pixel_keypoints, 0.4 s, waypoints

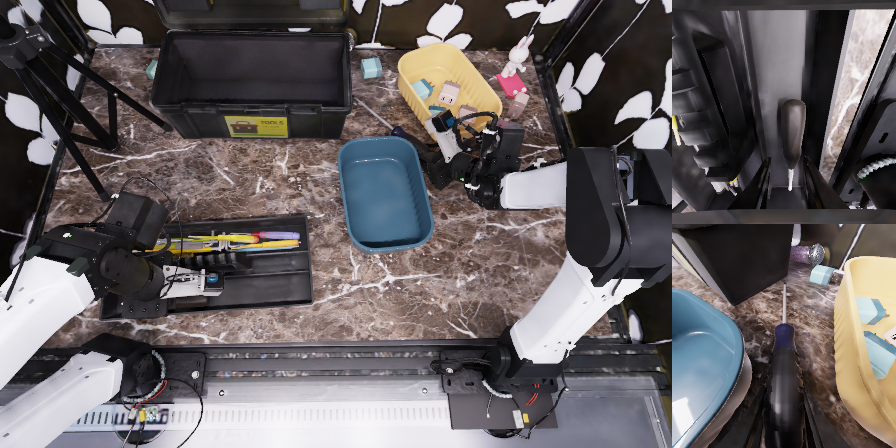R 188 -152 796, -58 -40 71, 75 -60 28, 35. L -292 123 645, -3 36 93, 6 93 -36, 34. Camera 700, 3 -38 -93

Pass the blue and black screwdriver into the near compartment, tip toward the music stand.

R667391351606370371614361360 L296568388334611416337556413
